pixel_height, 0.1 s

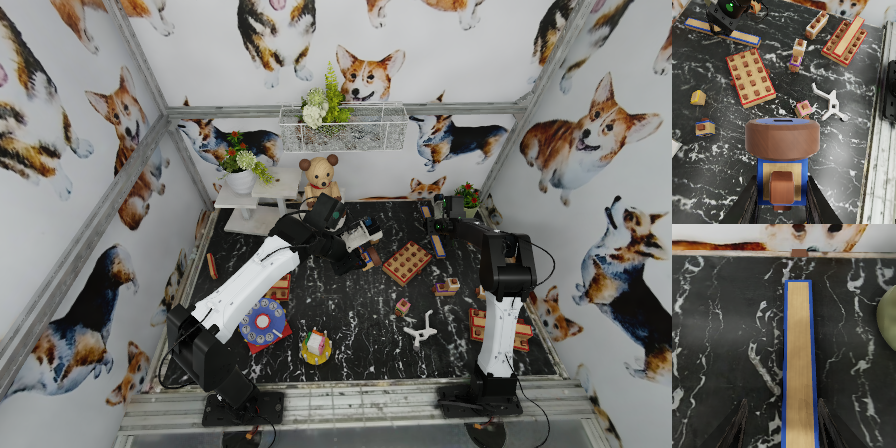R 364 835 716, -7 74 67, 100 2 8, 52. L 59 610 407, 64 74 19, 33 -4 -94, 31. Camera 884, 0 76 65, 100 0 0

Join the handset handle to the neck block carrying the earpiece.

R433222046506503499499 L360260274500500500469
